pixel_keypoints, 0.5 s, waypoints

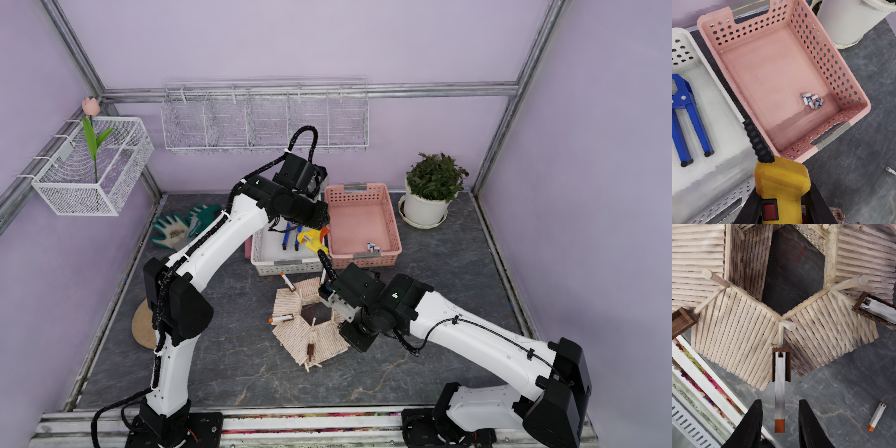R 39 238 748, -24 47 85, 61 -60 51, 27. L -37 -14 870, 42 18 89, 86 22 -46, 29. Camera 874, 0 -64 -77

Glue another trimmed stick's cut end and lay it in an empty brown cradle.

R554645439521674445536645452 L462476500489493508483490492
